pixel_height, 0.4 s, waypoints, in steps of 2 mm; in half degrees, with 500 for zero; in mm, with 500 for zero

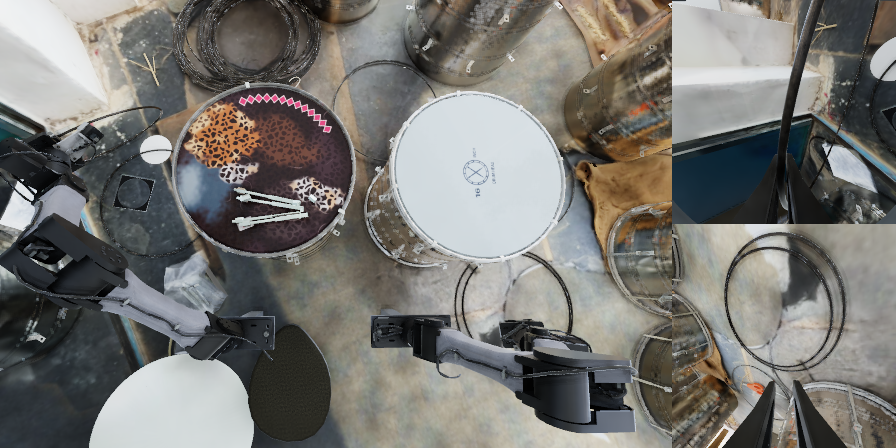R 561 874 -154, 39 92 4, -91 39 -9, 20. L -666 721 331, -51 41 76, 23 91 -34, 8. Camera 1110, 5 99 17, 100 -5 0

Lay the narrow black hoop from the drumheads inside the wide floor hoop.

R516328118500500500499 L081160165484500486496
